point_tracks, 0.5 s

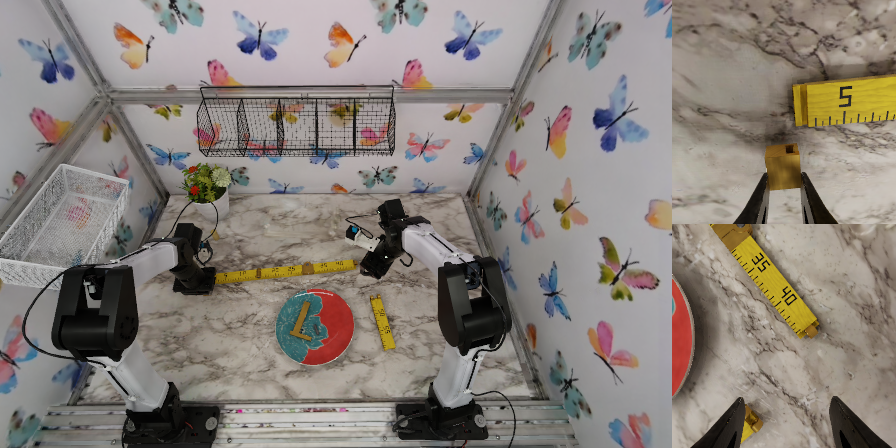R 94 116 932, -35 43 83, 52 -65 56, 61. L -375 193 941, 0 55 84, 100 -3 2, 24. Camera 884, 0 -63 -77
0: (389.5, 249.2, 0.832)
1: (362.1, 275.0, 0.909)
2: (375.3, 254.5, 0.955)
10: (190.0, 273.6, 0.840)
11: (213.5, 290.9, 0.941)
12: (198.0, 291.4, 0.940)

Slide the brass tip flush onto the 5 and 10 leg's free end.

0: (389.5, 249.2, 0.832)
1: (362.0, 275.0, 0.909)
2: (375.4, 254.4, 0.955)
10: (189.5, 272.4, 0.838)
11: (212.0, 289.7, 0.939)
12: (198.9, 290.2, 0.938)
